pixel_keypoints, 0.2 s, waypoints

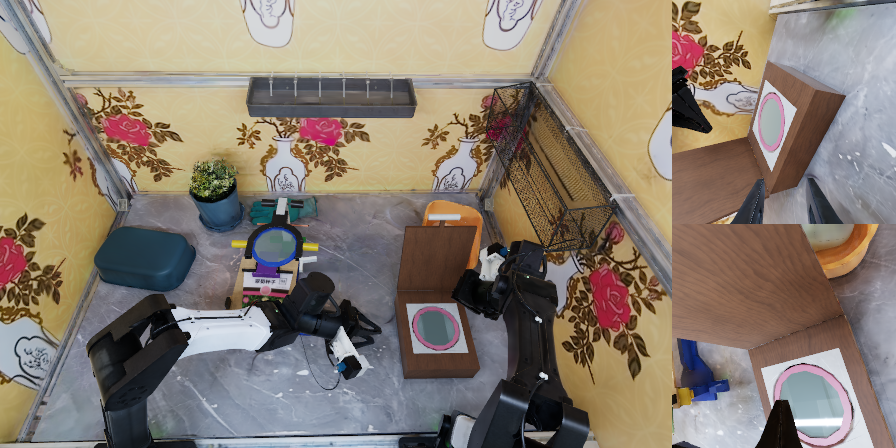R 267 151 843, -29 11 95, 83 52 19, 0. L 77 237 819, 88 31 36, -45 78 44, 29. Camera 902, 1 -65 -76

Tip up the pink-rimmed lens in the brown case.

R660614506618614502625618502 L505633518545659528559638516
